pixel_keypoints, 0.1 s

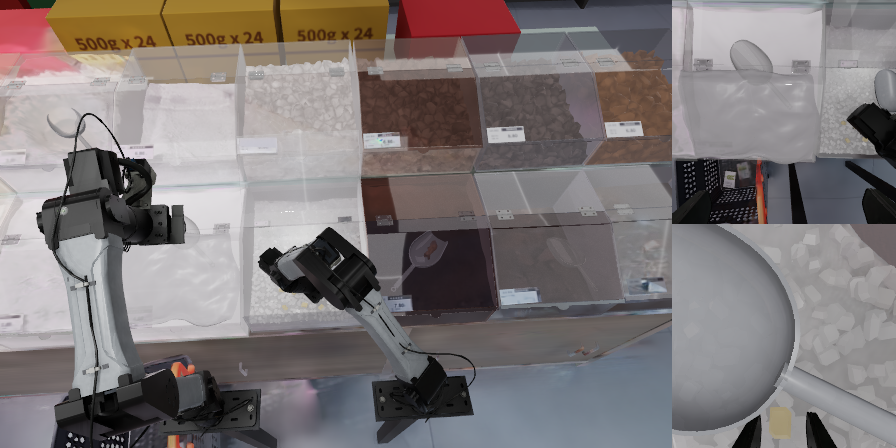R -36 172 1124, 42 17 89, 69 57 -44, 29. L -336 9 736, -4 8 100, 100 -6 5, 92. Camera 1064, -1 -55 -84

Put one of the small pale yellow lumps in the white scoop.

R467586500483582498492596502 L292500500
